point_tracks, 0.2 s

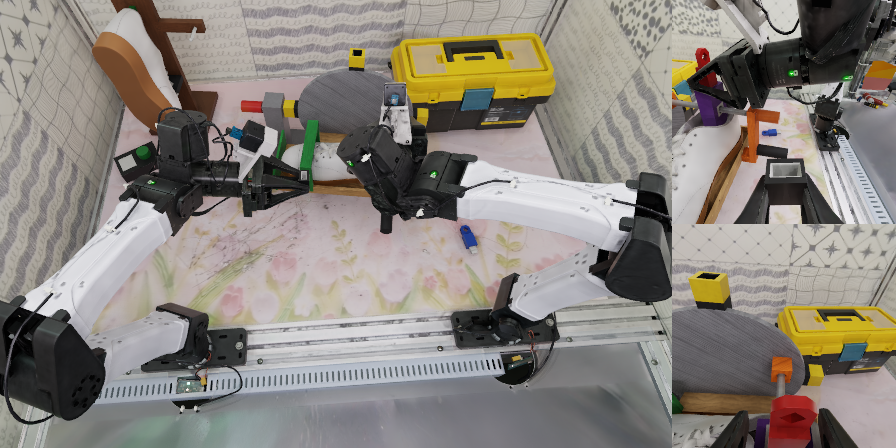R 103 -172 712, 13 -72 68, 99 3 -15, 50. L -58 -66 665, 99 4 13, 4 83 -55, 22. Camera 833, -2 -48 -88
0: (393.3, 168.2, 0.630)
1: (375.4, 124.8, 0.717)
2: (416.2, 124.6, 0.707)
10: (224.1, 179.5, 0.649)
11: (300.1, 193.5, 0.654)
12: (300.3, 173.3, 0.677)

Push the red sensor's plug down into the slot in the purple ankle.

0: (394.5, 179.4, 0.599)
1: (375.0, 133.1, 0.686)
2: (417.4, 132.9, 0.676)
10: (224.1, 179.5, 0.649)
11: (300.2, 188.1, 0.660)
12: (300.2, 178.5, 0.671)
